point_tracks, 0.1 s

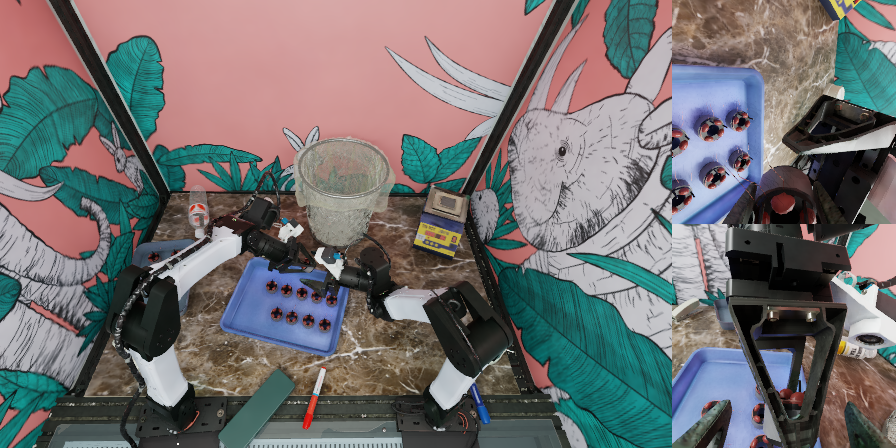R -69 116 847, -94 -18 30, 32 -80 51, 80. L -76 113 845, 76 45 47, 65 -43 -63, 35. Camera 900, 4 -63 -77
0: (352.9, 277.8, 0.811)
1: (303.4, 284.0, 0.822)
2: (316.8, 251.5, 0.872)
10: (269.0, 248.0, 0.789)
11: (313.8, 262.8, 0.828)
12: (301.6, 269.8, 0.863)

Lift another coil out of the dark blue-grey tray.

0: (353.0, 277.8, 0.811)
1: (303.4, 284.1, 0.822)
2: (316.8, 251.4, 0.872)
10: (269.2, 247.3, 0.789)
11: (312.6, 262.9, 0.833)
12: (303.4, 268.2, 0.859)
